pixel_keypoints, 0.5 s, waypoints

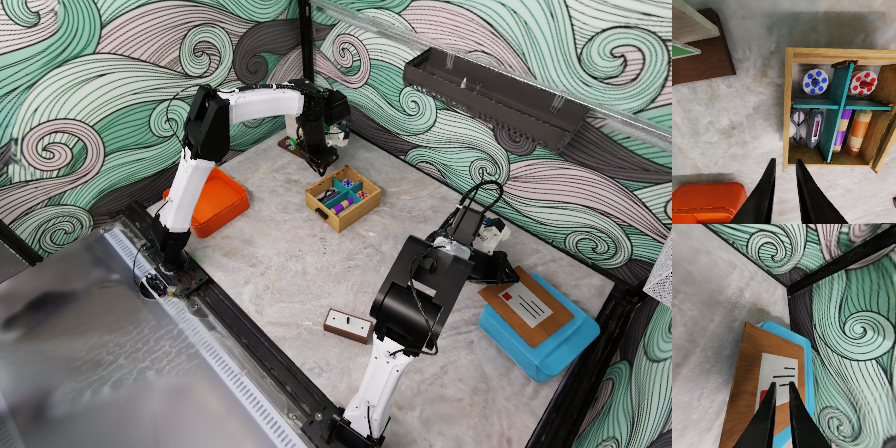R 392 121 826, 88 36 31, 37 -12 -92, 15. L -48 -152 1053, 7 59 80, 68 56 -47, 23. Camera 821, 0 -64 -77

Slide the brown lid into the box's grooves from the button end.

R614538604663558543670545541 L479371499490426497478413501
